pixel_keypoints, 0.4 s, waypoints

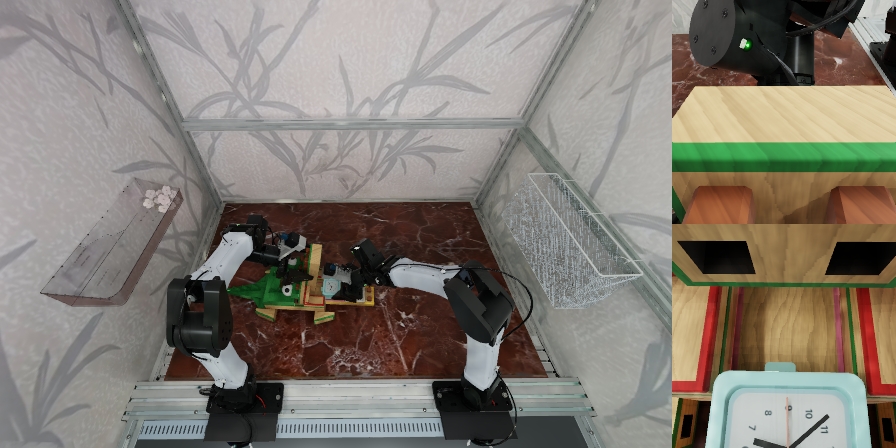R -1 210 891, -69 43 58, 5 -77 63, 60. L -72 114 784, 95 23 22, -4 77 -63, 85. Camera 886, -1 -64 -77

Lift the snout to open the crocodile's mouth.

R527579500499606513500587488 L433546500473586496477534503
